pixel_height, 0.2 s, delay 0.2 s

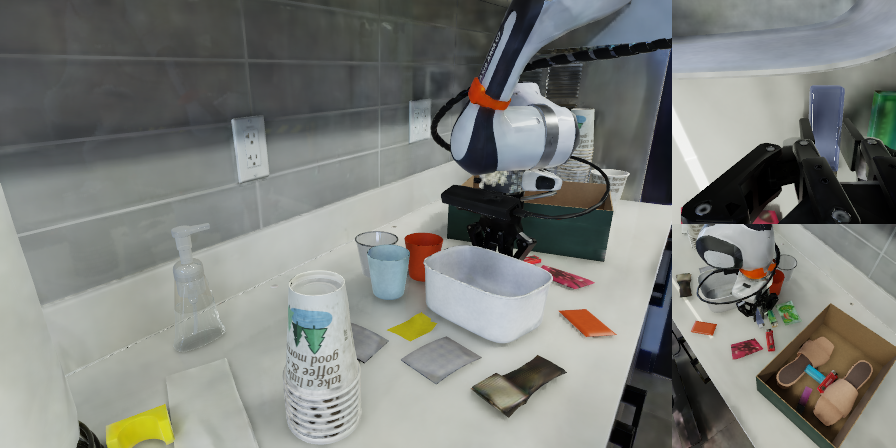R 296 358 724, 0 100 -1, -56 1 83, 22. Camera 373, -1 32 95, 100 4 0

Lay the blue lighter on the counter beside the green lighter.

R496272016500501500513
